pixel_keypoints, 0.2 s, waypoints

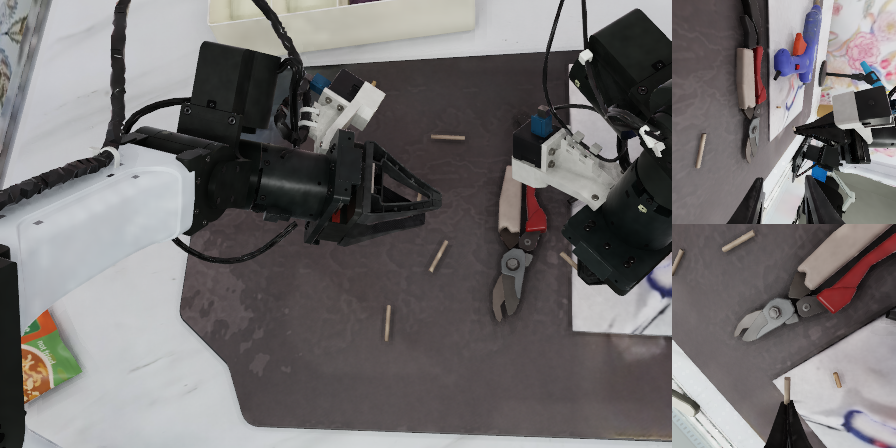R 216 39 664, -14 50 86, 74 -52 42, 3. L 72 -15 675, 96 16 22, 27 -36 -90, 29. Camera 719, -18 -39 -90

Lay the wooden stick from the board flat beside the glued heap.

R805476497692578483707572484 L448436501592458504573487498
